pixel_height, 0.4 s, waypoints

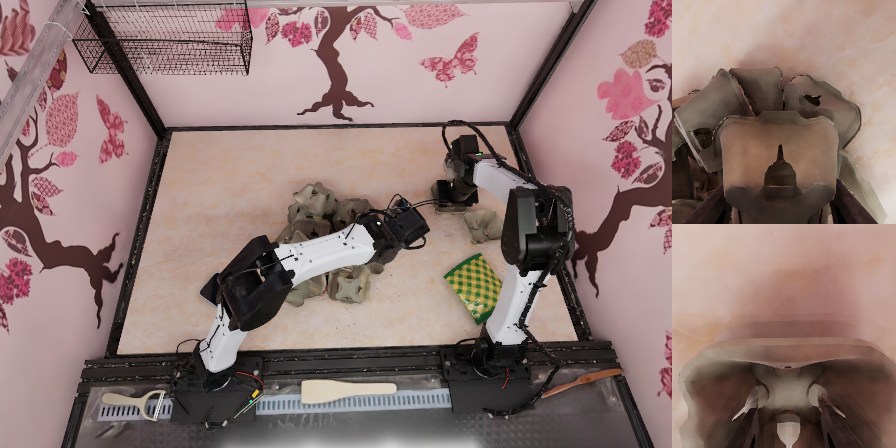R 321 884 567, 0 97 23, 100 -1 3, 40. L 90 818 426, -4 81 59, 78 39 -48, 61. Camera 917, 0 87 49, 100 0 0

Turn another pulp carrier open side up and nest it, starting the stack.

R444189145490502542499 L368217210506519467496
